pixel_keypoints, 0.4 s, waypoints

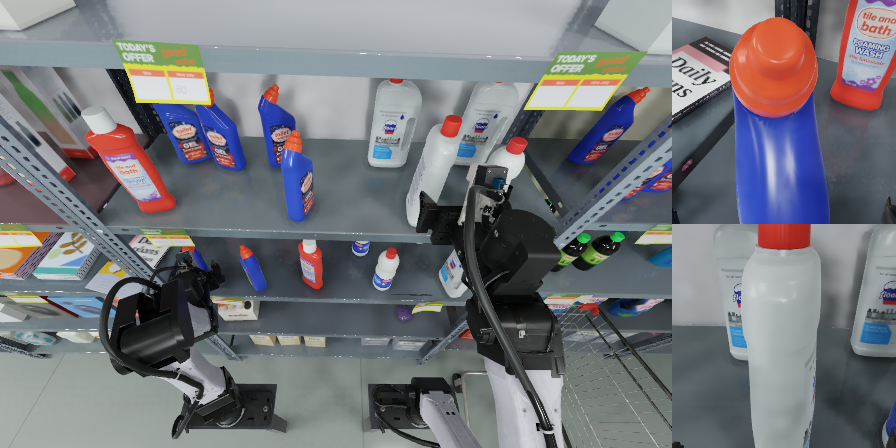R 206 -49 497, -3 -71 70, 100 0 3, 92. L -428 139 842, -42 -45 79, 90 -33 29, 91. Camera 898, 2 -63 -78

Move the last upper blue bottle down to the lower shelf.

R638535497582459498645460498 L365626461385578475344601471
